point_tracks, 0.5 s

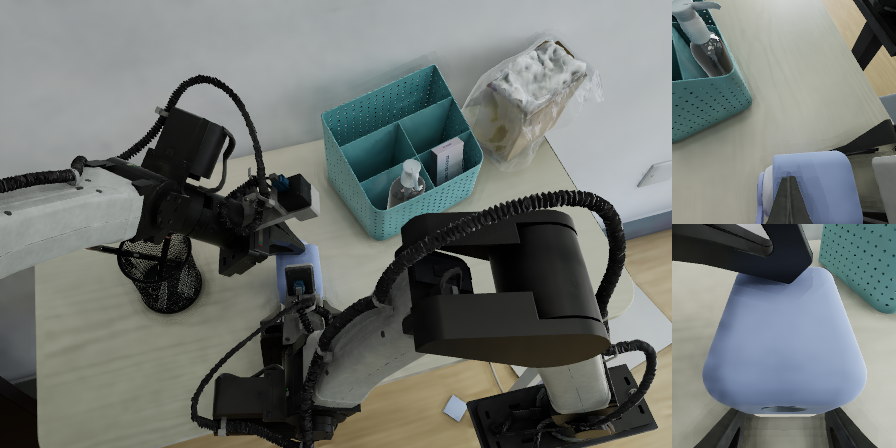R -43 115 780, -9 -46 88, 99 -9 6, 55. L -52 29 746, 76 30 58, 6 85 -52, 0. Camera 739, 1 -53 -85
0: (307.4, 374.7, 0.674)
1: (274.1, 314.7, 0.778)
2: (331.3, 308.9, 0.782)
10: (210.2, 217.9, 0.677)
11: (294.9, 254.3, 0.741)
12: (294.6, 240.4, 0.751)

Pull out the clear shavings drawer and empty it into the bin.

0: (310.7, 392.8, 0.663)
1: (277.4, 329.6, 0.766)
2: (331.8, 323.6, 0.771)
10: (209.3, 223.1, 0.682)
11: (291.3, 260.4, 0.748)
12: (290.7, 246.7, 0.759)
